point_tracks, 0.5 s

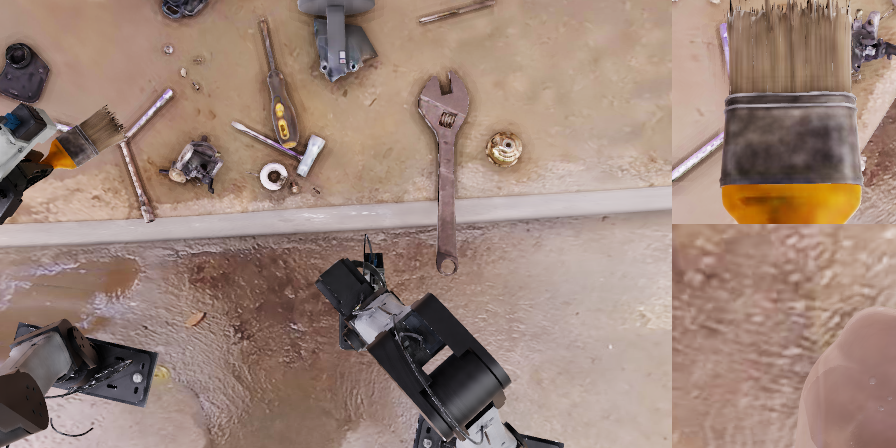R 57 172 1340, 1 19 98, 100 0 -1, 6. L -365 -72 1027, 49 -23 84, 61 78 -15, 19. Camera 1467, 0 -17 -99
0: (373.9, 325.9, 1.223)
1: (363.5, 331.1, 1.341)
2: (379.6, 331.1, 1.340)
10: (-46.3, 183.6, 0.926)
11: (48.1, 177.7, 1.025)
12: (30.4, 153.5, 1.030)

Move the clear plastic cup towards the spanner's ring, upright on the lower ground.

0: (376.7, 325.4, 1.241)
1: (368.0, 330.5, 1.359)
2: (380.3, 330.9, 1.358)
10: (-46.4, 183.4, 0.926)
11: (43.7, 171.6, 1.026)
12: (34.5, 159.1, 1.029)
